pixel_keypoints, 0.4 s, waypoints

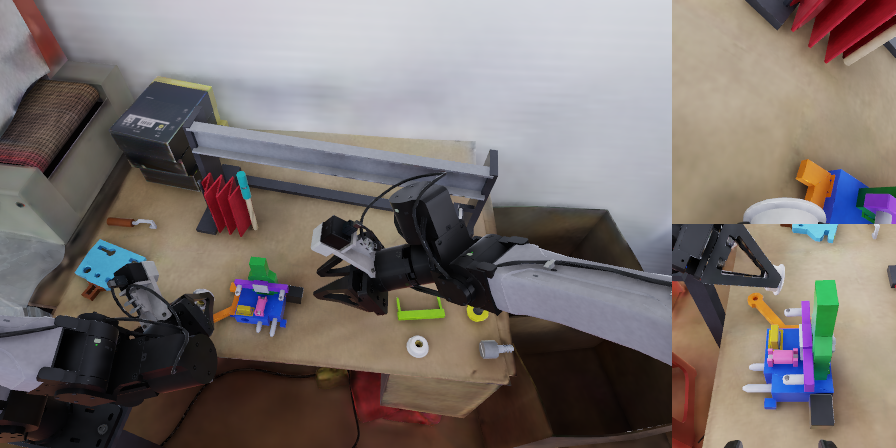R -17 85 606, -87 24 44, 10 -78 62, 34. L -218 127 660, 15 -33 93, 81 -50 -31, 29. Camera 673, 0 -58 -81

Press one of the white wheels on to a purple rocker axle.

R564563501486613498490562503 L357747521403636470386638475
